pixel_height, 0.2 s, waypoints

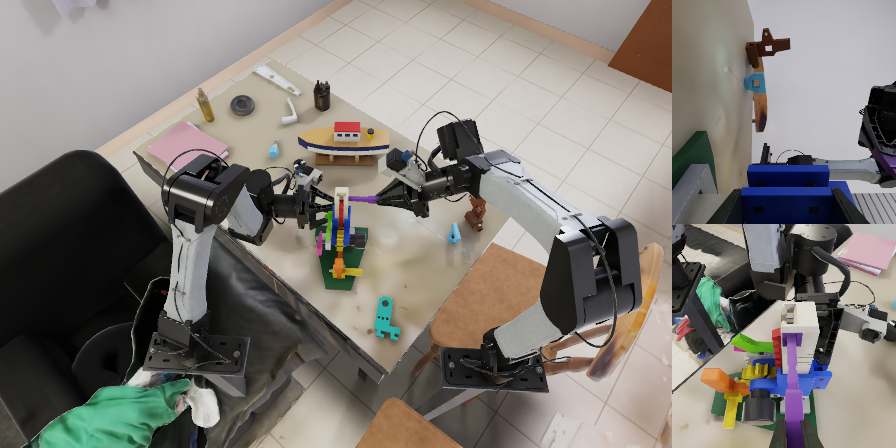R 90 657 468, -86 50 6, 6 -1 100, 10. L -6 768 517, 100 1 -7, 0 -100 -3, 49. Camera 857, 0 85 53, 100 1 0

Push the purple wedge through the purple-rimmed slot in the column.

R381199199500500499490 L335209089501499500458
